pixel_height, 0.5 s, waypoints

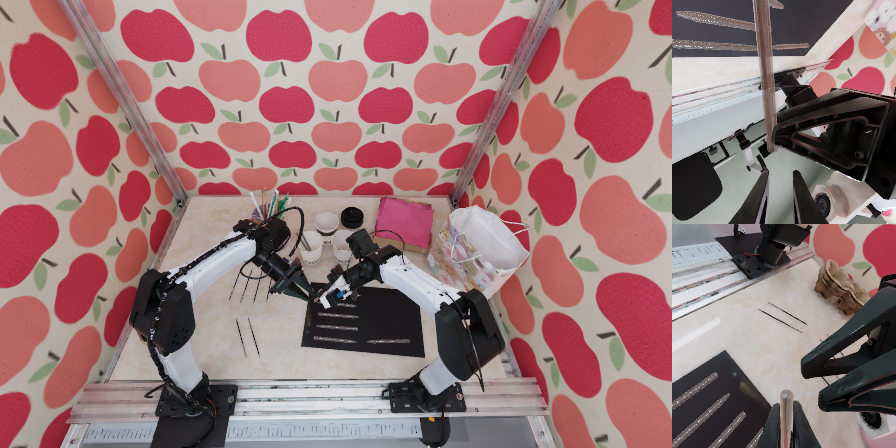R -35 732 331, -81 52 -26, -54 -50 68, 7. L -61 700 323, 75 48 -45, 66 -55 52, 16. Camera 890, 1 78 63, 100 -1 0

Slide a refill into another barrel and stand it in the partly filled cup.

R316267213481542488493 L284294182573549491503
